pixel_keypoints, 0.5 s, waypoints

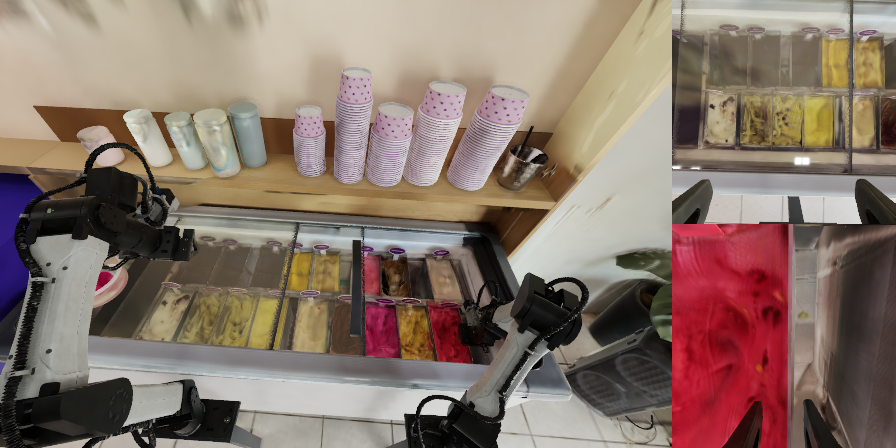R 456 405 946, -4 50 87, 100 8 0, 28. L -367 56 604, 0 26 97, 100 4 -1, 94. Camera 836, 3 -68 -73

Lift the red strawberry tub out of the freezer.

R640664522620671520630671520 L301520500
